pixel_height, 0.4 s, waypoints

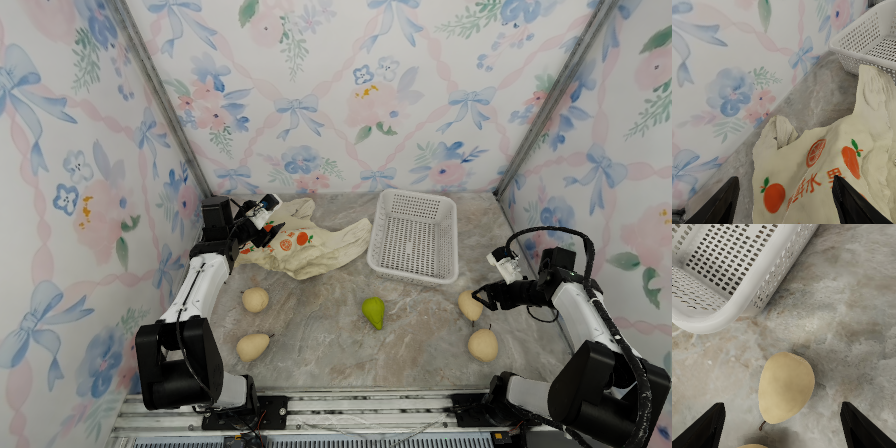R 410 755 381, -37 82 44, 91 21 36, 81. L -180 625 546, 49 39 78, 67 41 -63, 68. Camera 865, -1 77 64, 100 1 0

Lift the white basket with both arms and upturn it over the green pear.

R486275127550469486484 L301214219532540514490
